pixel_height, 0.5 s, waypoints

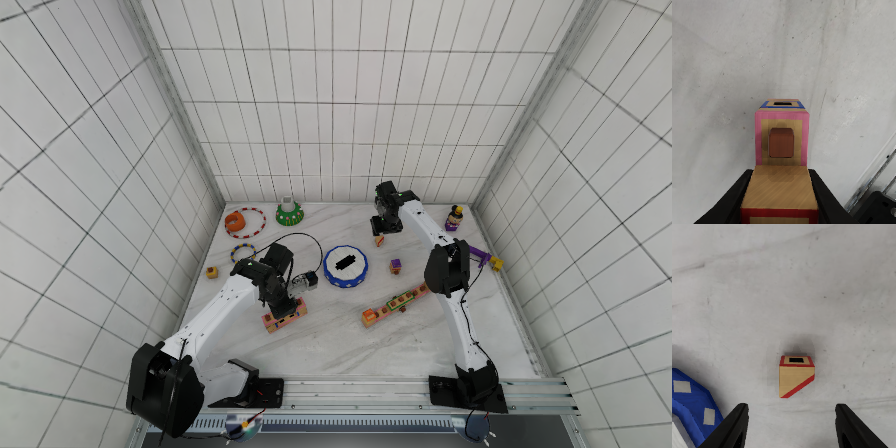R 178 813 652, -9 96 28, 97 3 22, 56. L -132 758 330, 22 97 11, 49 -1 -87, 31. Camera 893, 0 76 65, 100 0 0

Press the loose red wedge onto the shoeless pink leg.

R382235064497500497499 L289306135501500501469
